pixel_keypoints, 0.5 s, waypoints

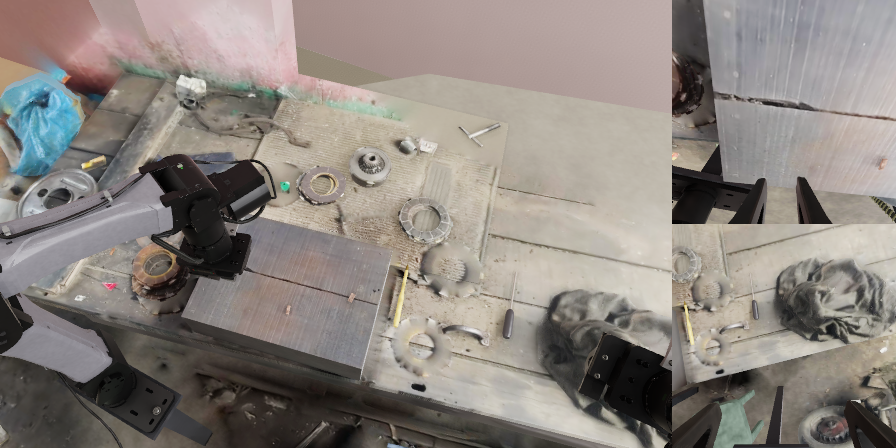R 338 175 525, 21 9 97, 89 40 -23, 92. L -185 83 784, 0 53 85, 99 13 -8, 24. Camera 861, 0 -52 -85

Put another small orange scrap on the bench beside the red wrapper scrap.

R853778500 L435556475462606479433603480
